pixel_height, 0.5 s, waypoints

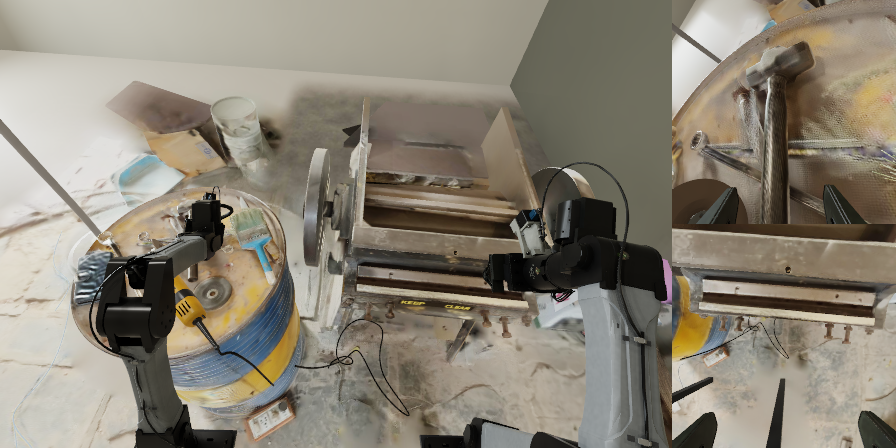R 361 540 328, -1 89 46, 100 1 0, 92. L -389 754 602, -50 58 64, 85 46 25, 56. Camera 838, 2 77 64, 100 -3 0

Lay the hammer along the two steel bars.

L199231078498499501499
